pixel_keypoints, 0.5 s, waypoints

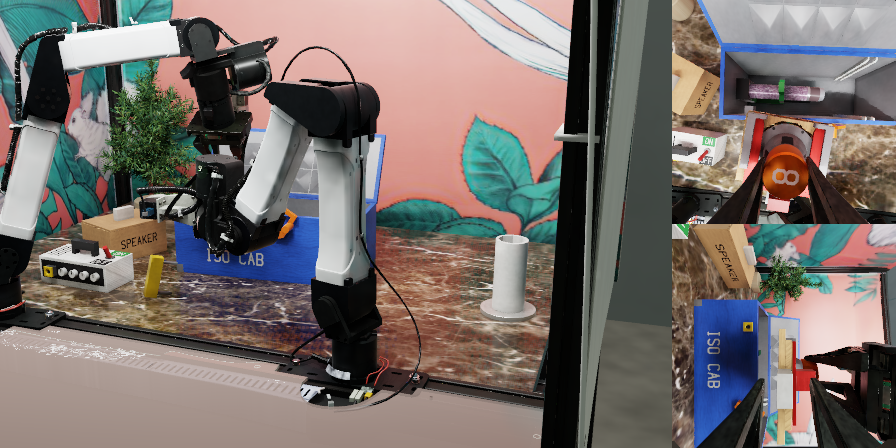R -214 -50 1387, -18 -28 94, -1 -96 -29, 45. L -190 -108 1436, 10 76 64, 97 7 -23, 42. Camera 518, 0 -96 -27

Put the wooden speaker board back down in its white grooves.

R378487502376484501373433502 L381322500399409503388408497
